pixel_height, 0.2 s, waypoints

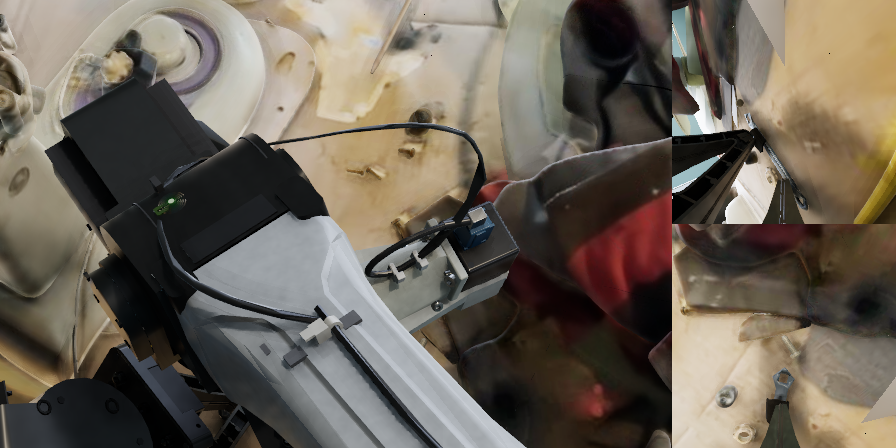R 0 787 229, 25 96 13, 45 0 -89, 0. L -49 795 214, 64 61 47, -46 79 -40, 0. Camera 808, 0 93 37, 100 0 0

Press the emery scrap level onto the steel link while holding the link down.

R326362029499500499500 L236409009498500503500
